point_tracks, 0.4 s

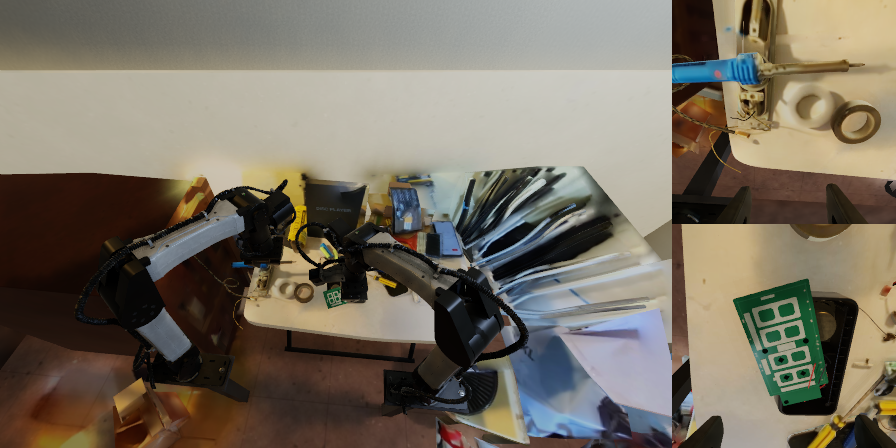R 38 177 784, -8 59 81, -6 -81 58, 77. L -190 111 773, -3 60 80, 100 1 3, 46. Camera 826, 2 -62 -79
0: (355.5, 266.9, 0.687)
1: (351.2, 303.3, 0.756)
2: (348.1, 270.9, 0.812)
10: (259.6, 240.0, 0.677)
11: (279.6, 263.9, 0.774)
12: (255.9, 263.8, 0.772)

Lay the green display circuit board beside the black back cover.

0: (347.8, 268.7, 0.700)
1: (348.7, 304.8, 0.767)
2: (340.4, 273.7, 0.823)
10: (260.4, 240.5, 0.676)
11: (280.1, 265.2, 0.771)
12: (256.6, 265.3, 0.769)
